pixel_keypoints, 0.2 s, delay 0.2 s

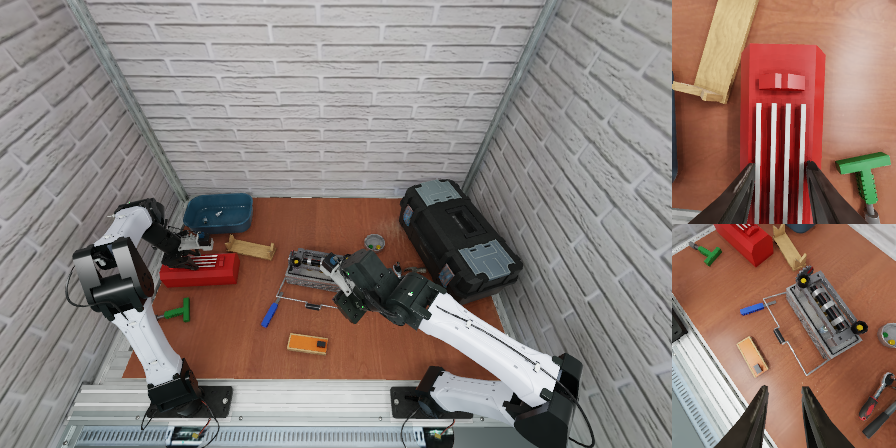R 12 175 709, -47 19 86, 65 -59 49, 32. L -447 116 932, 34 56 75, 8 78 -62, 42. Camera 886, 1 -64 -77

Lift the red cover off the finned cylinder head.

R533609500497621497513594502 L332527501362560513363552485
